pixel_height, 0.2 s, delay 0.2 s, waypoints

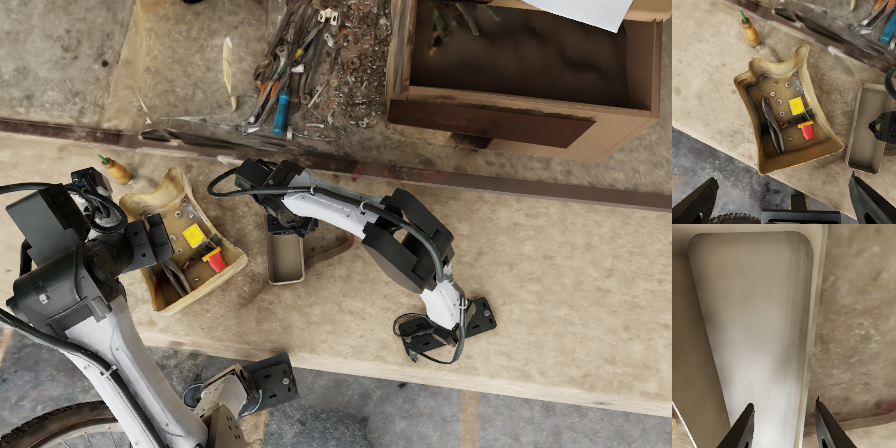R -89 933 268, -1 100 1, 99 1 12, 41. L -315 662 169, -16 88 44, 95 2 31, 92. Camera 972, 0 96 28, 100 0 0

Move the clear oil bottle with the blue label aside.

R299229034499500497459
